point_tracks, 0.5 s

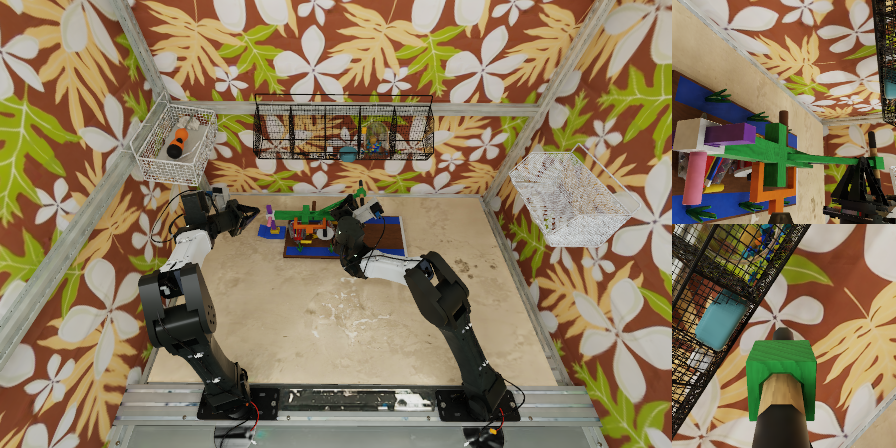R 48 -81 919, 15 -82 56, 56 54 63, 12. L -246 -40 887, 64 -31 70, 45 -59 -67, 0. Camera 874, 1 -63 -78
0: (346.2, 229.8, 0.852)
1: (348.4, 195.7, 0.909)
2: (353.6, 201.5, 0.929)
10: (219.6, 223.0, 0.803)
11: (256.7, 209.0, 0.880)
12: (255.0, 213.0, 0.894)

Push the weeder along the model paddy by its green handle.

0: (343.3, 229.3, 0.851)
1: (347.0, 196.4, 0.912)
2: (350.4, 200.1, 0.925)
10: (219.7, 222.9, 0.803)
11: (256.7, 209.0, 0.881)
12: (255.0, 213.0, 0.894)
